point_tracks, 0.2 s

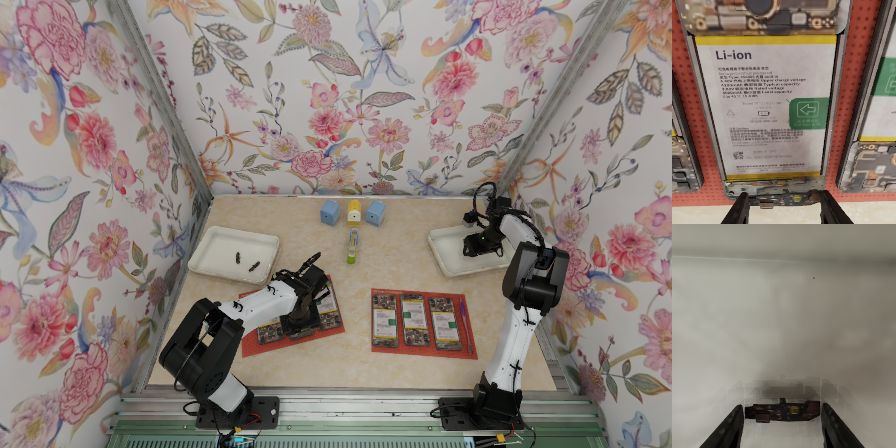R 472 96 1067, -9 45 89, 96 -19 19, 46. L -96 300 890, 2 61 79, 96 -23 15, 46. Camera 913, 1 -63 -78
0: (490.0, 237.4, 0.961)
1: (463.2, 253.7, 1.061)
2: (479.9, 249.8, 1.073)
10: (298.2, 311.4, 0.795)
11: (314.0, 324.1, 0.896)
12: (291.8, 330.5, 0.885)

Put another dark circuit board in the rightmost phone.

0: (496.7, 226.6, 0.916)
1: (469.1, 243.2, 1.020)
2: (485.2, 240.0, 1.029)
10: (297.7, 314.5, 0.801)
11: (311.4, 328.6, 0.899)
12: (291.2, 334.2, 0.888)
